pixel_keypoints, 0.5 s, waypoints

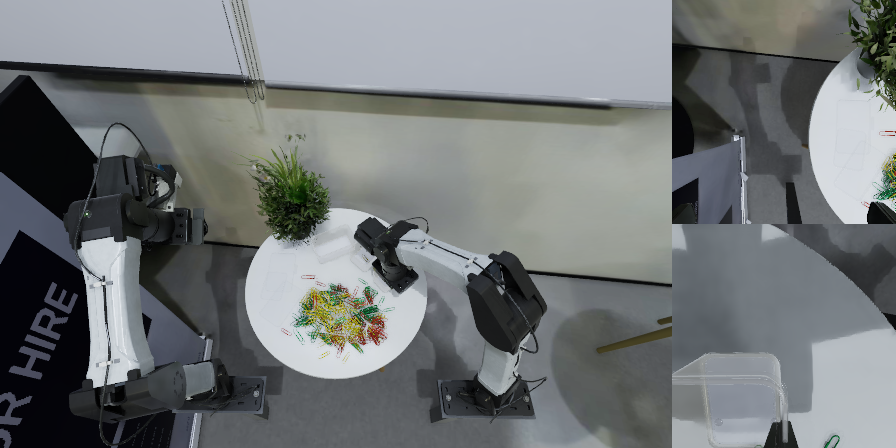R 159 149 937, 20 44 88, 61 64 -46, 2. L -315 10 732, 3 7 100, 100 -2 -3, 92. Camera 924, -2 -53 -84

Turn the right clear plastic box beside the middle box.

R559560493558578493562584498 L315501500374506500321508500
